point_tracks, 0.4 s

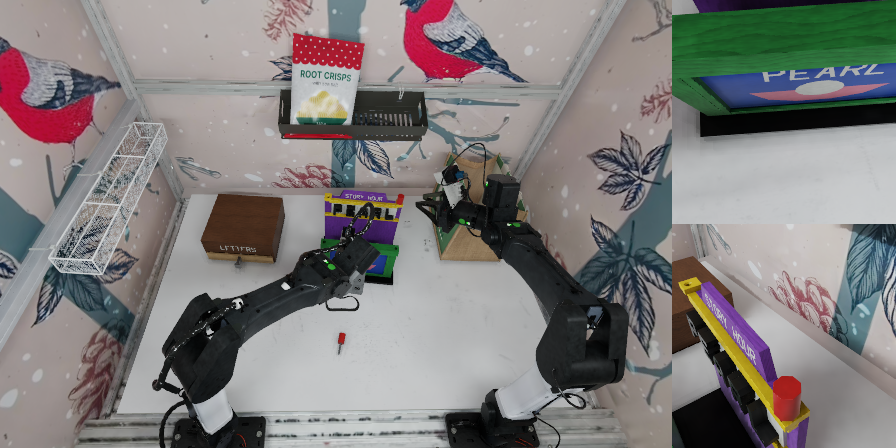R 219 -55 869, -73 -29 62, 65 -58 50, 29. L 20 126 880, 7 6 100, 99 14 -8, 38. Camera 919, 2 -63 -78
0: (470.5, 214.9, 0.795)
1: (418.6, 207.3, 0.857)
2: (428.9, 196.5, 0.881)
10: (341.3, 278.4, 0.760)
11: (355.4, 275.7, 0.878)
12: (332.6, 272.2, 0.882)

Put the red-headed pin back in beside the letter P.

0: (470.5, 214.9, 0.795)
1: (418.5, 207.4, 0.857)
2: (428.9, 196.5, 0.882)
10: (342.4, 285.2, 0.770)
11: (352.3, 303.2, 0.873)
12: (329.2, 299.0, 0.877)
